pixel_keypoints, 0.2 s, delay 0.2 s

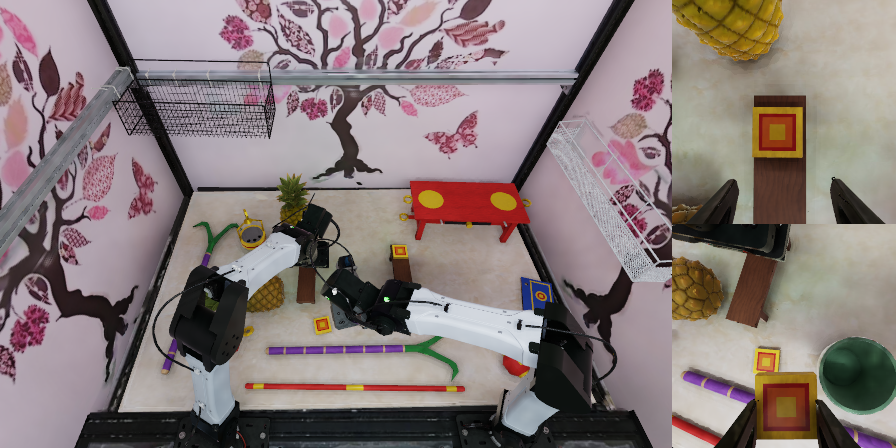R 20 191 796, -27 15 95, 94 -15 29, 41. L -76 93 947, -1 21 98, 100 1 1, 68. Camera 880, 0 -63 -77

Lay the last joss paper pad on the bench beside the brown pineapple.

R554607520527604526549600515 L473551441493561448457565447
